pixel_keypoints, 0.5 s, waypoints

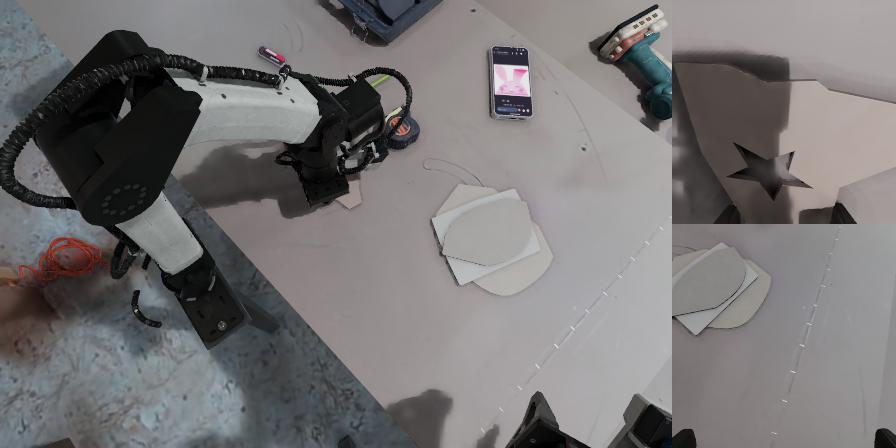R 267 221 464, 35 -40 85, 88 46 -15, 93. L -26 -61 743, 0 31 95, 37 88 -29, 47. Camera 699, 0 -31 -95

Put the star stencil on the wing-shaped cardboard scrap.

R760907500691758500794842499 L494383423501461435488414435
